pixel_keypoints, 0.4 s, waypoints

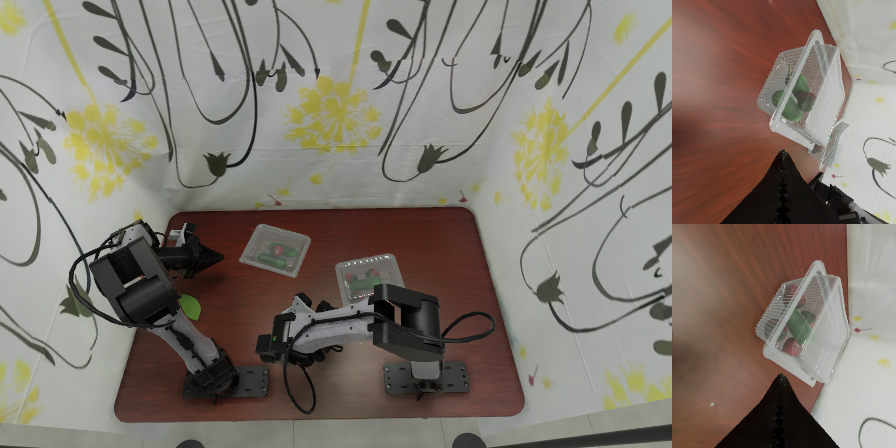R 7 213 898, 38 -21 90, 34 -87 -35, 0. L -310 88 987, 76 3 65, 51 -65 -56, 0. Camera 969, -1 -55 -84

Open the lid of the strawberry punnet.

R483669544500640540503630540 L350559539396554536393561535
